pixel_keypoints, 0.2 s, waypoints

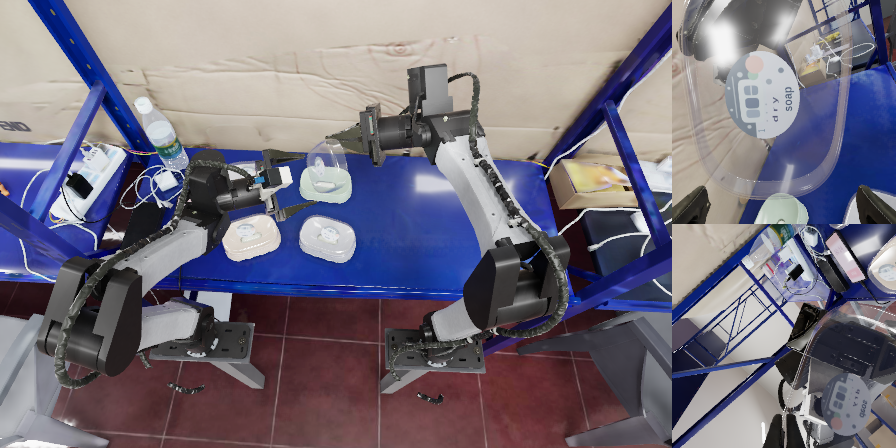R -6 -153 688, -96 4 28, 15 92 37, 5. L -62 -87 758, 94 -23 23, 24 97 -2, 92. Camera 848, 2 -48 -88

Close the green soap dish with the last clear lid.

R563363500496366501498382499 L415448486483469488467383485
